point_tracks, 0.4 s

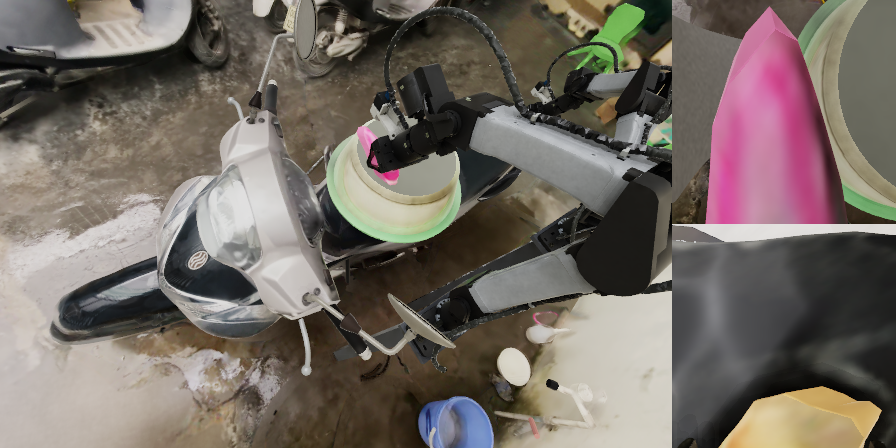R 734 -392 1221, -26 11 96, 96 -7 27, 78. L 95 -136 684, -39 7 92, 87 -32 39, 48. Camera 1621, 23 -43 -87
0: (557.7, 106.7, 1.106)
1: (518.2, 121.0, 1.208)
2: (538.7, 121.4, 1.234)
10: (415.0, 143.2, 0.573)
11: (393.2, 156.4, 0.697)
12: (367.4, 164.1, 0.670)

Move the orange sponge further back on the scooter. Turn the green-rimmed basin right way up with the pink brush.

0: (568.0, 99.0, 1.050)
1: (524.2, 115.1, 1.140)
2: (542.2, 116.8, 1.179)
10: (415.0, 143.2, 0.573)
11: (392.9, 156.5, 0.696)
12: (367.7, 164.0, 0.671)
